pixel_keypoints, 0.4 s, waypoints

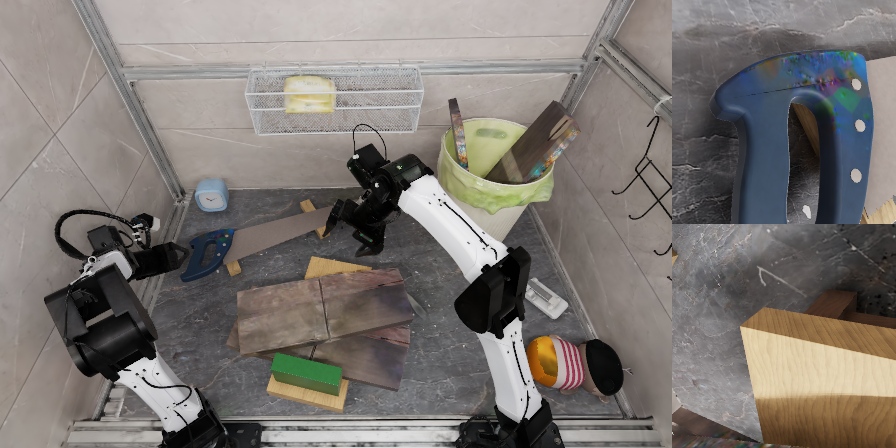R 16 40 813, -49 56 67, 83 53 18, 84. L -410 81 941, 31 -9 95, 91 -27 -32, 44. Camera 876, -2 -64 -77

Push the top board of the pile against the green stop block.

R537481502487508502527546503 L305561500352542500333551500
